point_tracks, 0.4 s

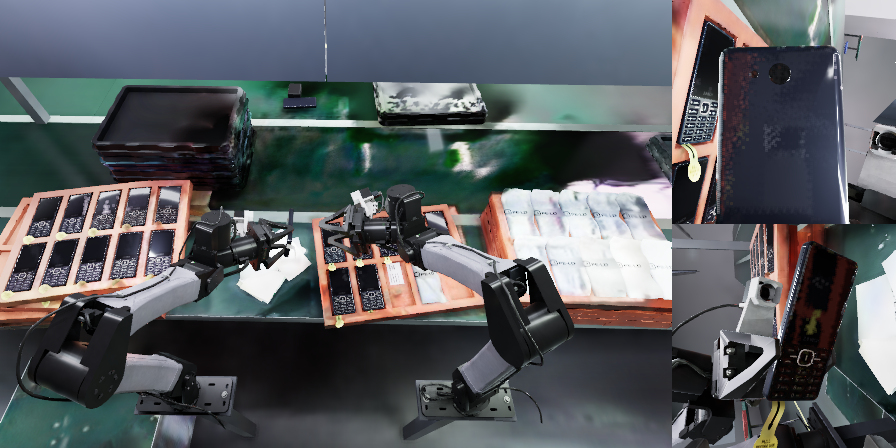R -15 18 838, -95 1 30, 26 54 80, 72. L -119 34 875, 79 -21 58, 24 -75 -61, 56. Camera 903, 0 -57 -82
0: (381.6, 231.6, 0.802)
1: (323.6, 221.0, 0.801)
2: (334.7, 242.0, 0.875)
10: (238.4, 251.0, 0.806)
11: (288.5, 226.2, 0.852)
12: (283.4, 249.3, 0.898)

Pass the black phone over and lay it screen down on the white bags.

0: (387.9, 233.0, 0.793)
1: (331.1, 239.3, 0.828)
2: (355.2, 255.5, 0.888)
10: (234.2, 240.9, 0.806)
11: (275.0, 222.7, 0.896)
12: (267.8, 242.8, 0.917)
